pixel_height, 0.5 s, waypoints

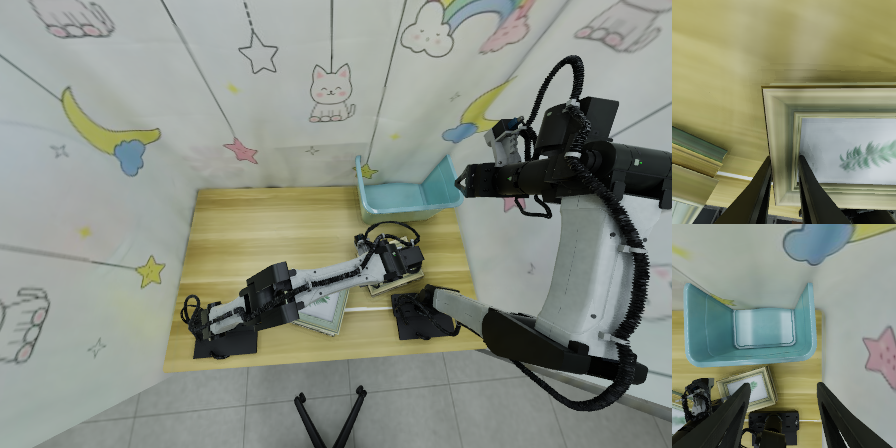R 341 412 253, -2 89 46, 100 0 4, 67. L 129 679 69, 0 100 1, 94 0 33, 26. Camera 722, 4 94 33, 100 -4 0

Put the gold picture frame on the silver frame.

R473182310500500500501 L366274047499500501542
